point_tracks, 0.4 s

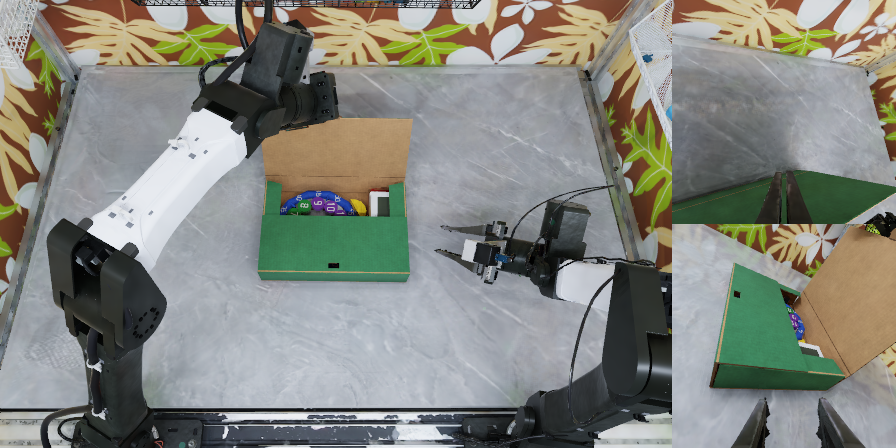R 188 29 832, -91 -21 35, 19 -98 -8, 37. L -12 -198 781, 44 -26 86, 88 -5 -47, 0. Camera 854, 0 -41 -91
0: (520.6, 257.0, 0.790)
1: (443.3, 257.1, 0.834)
2: (450.3, 224.4, 0.830)
10: (289.2, 103.8, 0.678)
11: (334.2, 98.7, 0.776)
12: (323.2, 100.9, 0.786)

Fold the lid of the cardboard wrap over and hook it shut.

0: (520.6, 256.9, 0.790)
1: (443.2, 257.3, 0.834)
2: (450.3, 224.1, 0.830)
10: (297.0, 138.2, 0.650)
11: (337.0, 141.4, 0.757)
12: (325.1, 142.8, 0.765)
